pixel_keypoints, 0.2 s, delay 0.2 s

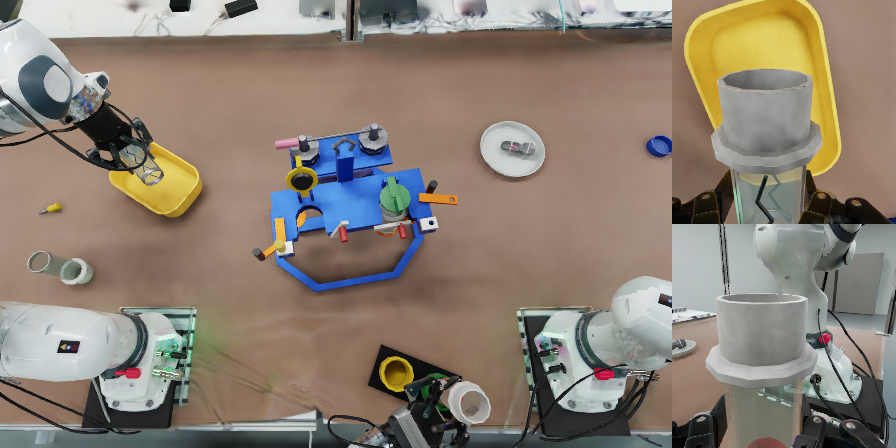R 246 331 683, 86 -41 31, 50 82 -30, 54. L -482 -152 875, 18 49 85, 73 -65 22, 53. Camera 934, -2 -33 -94

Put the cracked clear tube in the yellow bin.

R577810500621742491632768509 L274367544313409534303421545
